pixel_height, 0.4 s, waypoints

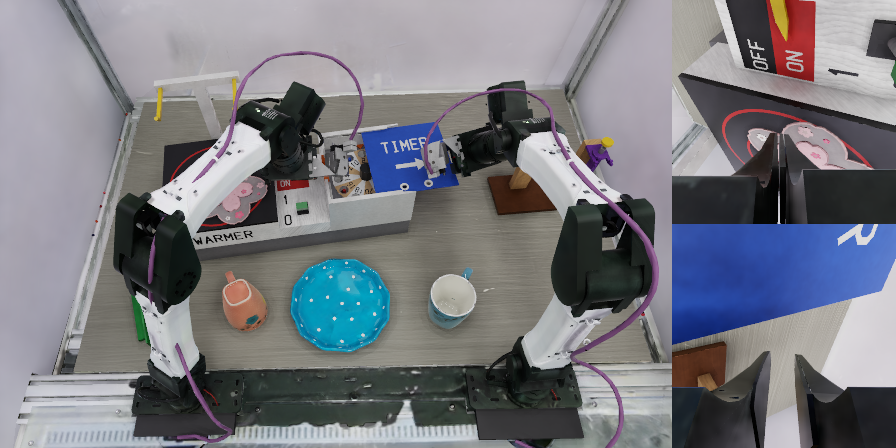R 246 790 642, -36 79 50, -25 -60 76, 16. L -145 768 583, -2 91 41, 2 41 -91, 0. Camera 938, -3 86 51, 100 3 0

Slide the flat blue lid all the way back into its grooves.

R466150150499499502501 L275170170
